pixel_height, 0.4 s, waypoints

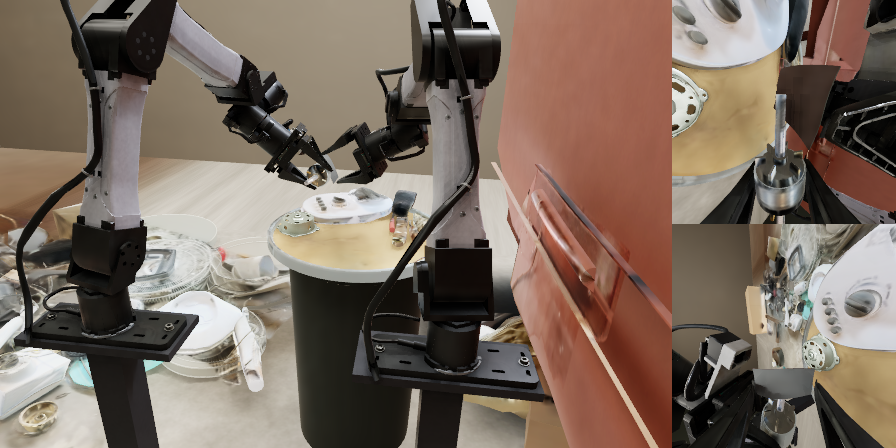R -2 266 950, -82 48 32, 48 87 -7, 59. L -33 269 892, 77 63 -5, 63 -77 -4, 42. Camera 404, 0 38 92, 100 0 0

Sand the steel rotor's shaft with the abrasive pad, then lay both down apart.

R326181123487497508459 L320174137504501499458
